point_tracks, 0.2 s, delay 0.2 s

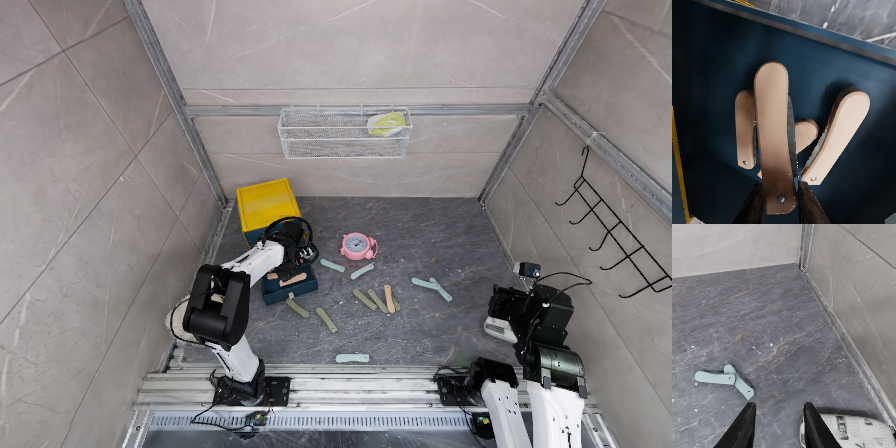R 430 170 700, 23 -31 92, 97 19 -17, 33. L -178 156 931, -19 38 90, 54 81 -23, 22. Camera 875, -1 -65 -76
0: (522.6, 319.7, 0.589)
1: (492.6, 287.8, 0.705)
2: (514.7, 292.6, 0.696)
10: (284.6, 260.6, 0.823)
11: (286.9, 275.0, 0.926)
12: (280.7, 264.6, 0.936)

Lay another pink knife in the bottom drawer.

0: (522.5, 319.7, 0.589)
1: (492.5, 287.8, 0.705)
2: (514.6, 292.6, 0.696)
10: (284.3, 260.2, 0.820)
11: (286.1, 273.0, 0.925)
12: (281.7, 265.5, 0.932)
